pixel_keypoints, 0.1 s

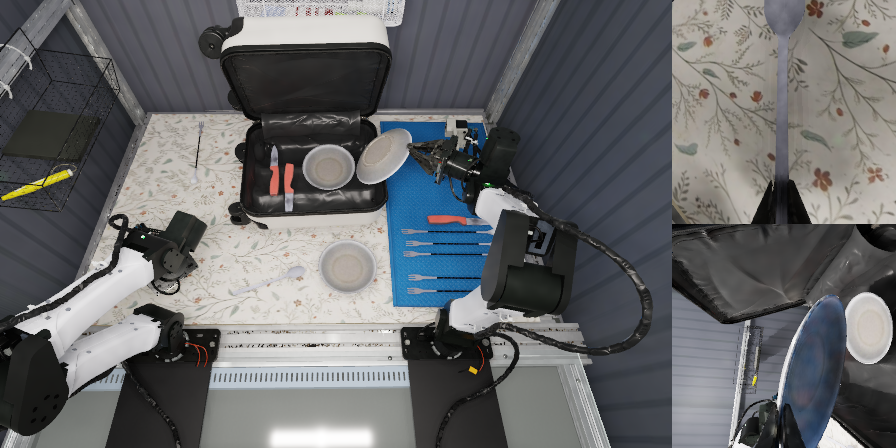R 169 -169 792, -86 -41 32, 12 44 89, 5. L -394 114 832, -44 21 87, 69 -54 48, 9. Camera 827, 1 -52 -86

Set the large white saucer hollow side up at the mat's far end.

R627414495575382498575389491 L335564500337569497330576502
